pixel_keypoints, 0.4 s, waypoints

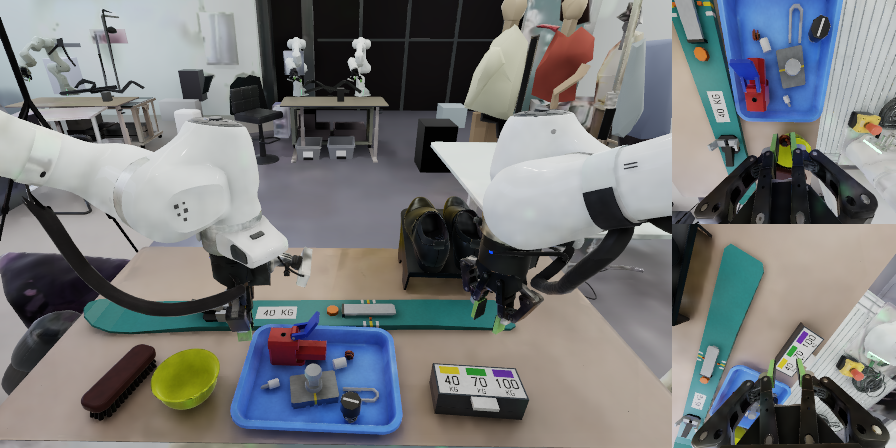R 259 161 631, 0 88 48, 52 41 -75, 32. L -152 175 625, 0 88 47, 11 47 -88, 18. Camera 590, 0 -88 -47

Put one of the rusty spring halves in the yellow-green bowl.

R667553500640628497664654503 L350612514361701527364687501
